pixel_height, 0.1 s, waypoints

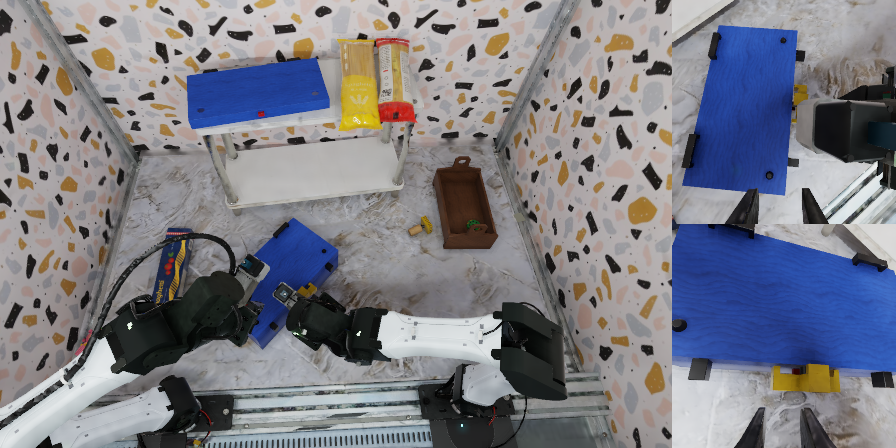R -68 824 301, -45 70 56, 60 -24 77, 24. L -158 722 272, 36 77 53, 83 -1 -55, 29. Camera 949, 0 85 53, 100 0 0

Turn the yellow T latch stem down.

R305307129501503501499 L252304227500500499501
